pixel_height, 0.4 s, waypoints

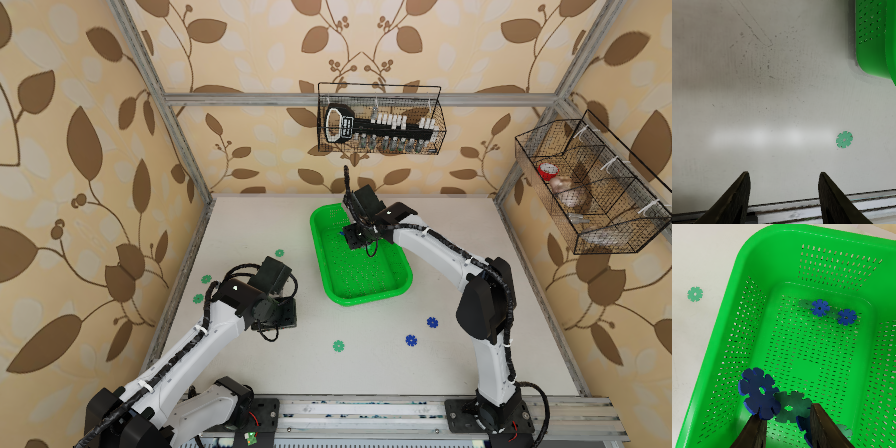R 49 716 541, -29 84 45, 89 6 46, 31. L -132 752 308, 19 95 23, 98 -20 6, 50. Camera 882, 0 77 64, 100 0 0

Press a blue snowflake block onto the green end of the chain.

R355243097504474458489 L284317131501497502501
